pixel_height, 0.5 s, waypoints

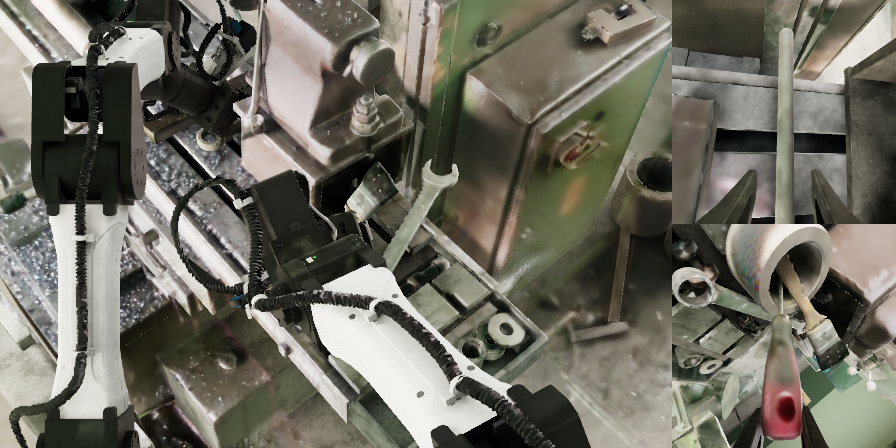R 28 736 487, 30 69 66, -31 -58 75, 26. L -130 872 812, 58 76 28, 63 -21 -75, 40. Camera 891, 0 81 58, 100 0 0

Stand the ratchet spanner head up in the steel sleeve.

R360259150498498501474 L244116019500500500499
